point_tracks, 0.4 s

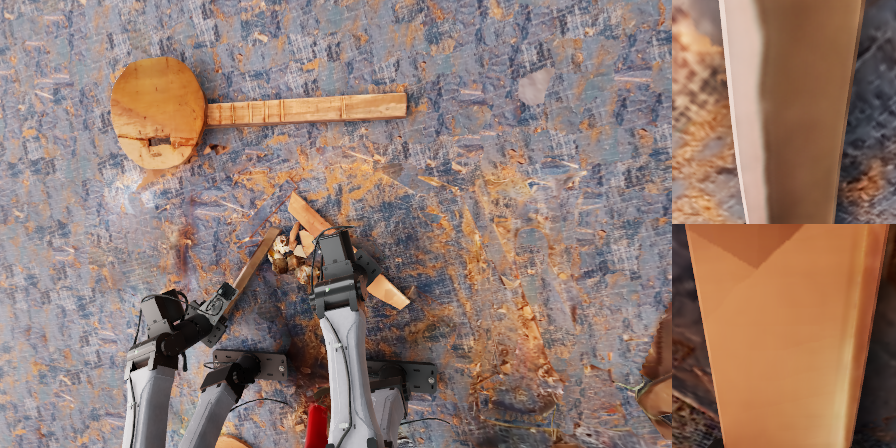R 56 104 801, 21 -5 98, 68 -72 -18, 49. L -291 226 887, 18 -5 98, 80 59 -11, 28. Camera 803, -19 11 -98
0: (351.6, 280.2, 0.684)
1: (350.2, 280.0, 0.808)
2: (371.0, 259.0, 0.795)
10: (193.3, 330.1, 0.769)
11: (227.9, 319.4, 0.884)
12: (213.5, 307.7, 0.889)

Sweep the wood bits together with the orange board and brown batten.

0: (352.2, 279.9, 0.688)
1: (352.1, 278.5, 0.811)
2: (372.1, 257.7, 0.797)
10: (190.6, 327.6, 0.767)
11: (224.2, 316.0, 0.883)
12: (209.9, 305.4, 0.887)
